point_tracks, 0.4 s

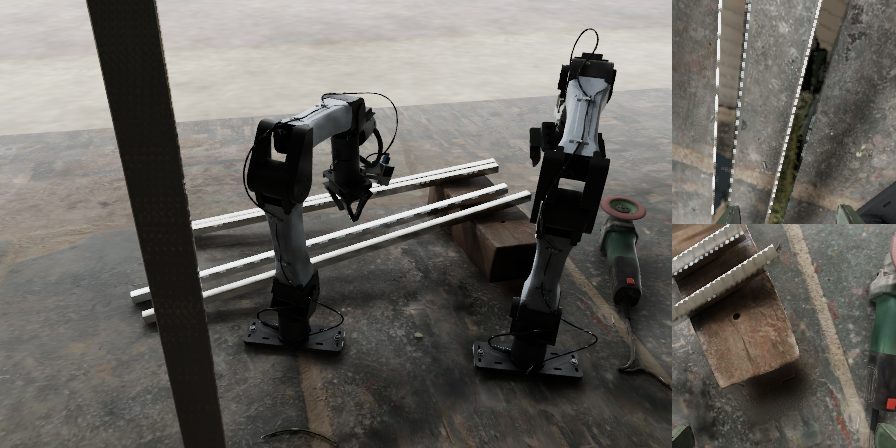R 457 -125 1189, 9 50 86, 99 7 -14, 92. L 28 -29 1280, 5 81 58, 51 47 -72, 50. Camera 836, 0 -85 -53
0: (574.2, 125.0, 1.086)
1: (530.5, 161.4, 1.197)
2: (587.4, 164.6, 1.181)
10: (346.1, 163.6, 1.211)
11: (357.1, 218.5, 1.255)
12: (340.2, 203.9, 1.305)

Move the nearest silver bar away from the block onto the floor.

10: (351.1, 182.9, 1.240)
11: (356.3, 238.3, 1.275)
12: (345.2, 222.5, 1.332)
